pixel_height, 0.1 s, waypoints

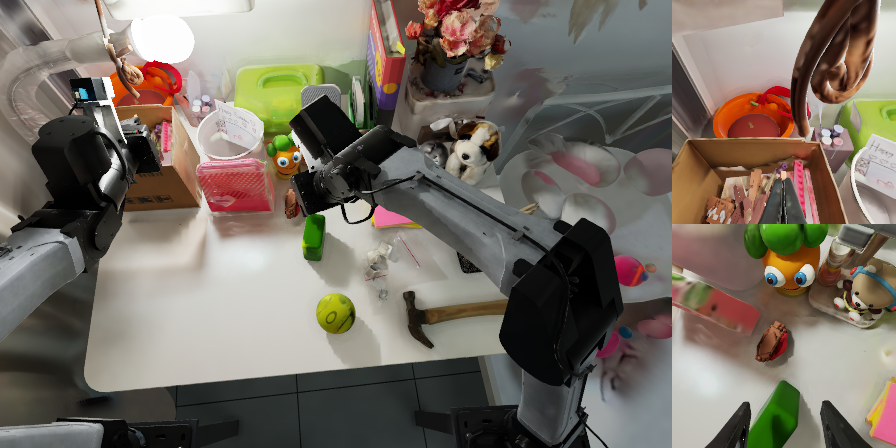R -27 612 331, -31 90 30, 88 16 44, 53. L -314 527 409, -8 36 93, 100 -2 9, 3. Camera 721, 1 91 41, 100 -2 0

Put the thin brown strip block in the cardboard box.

R299196077501499501499 L125104204525502504497
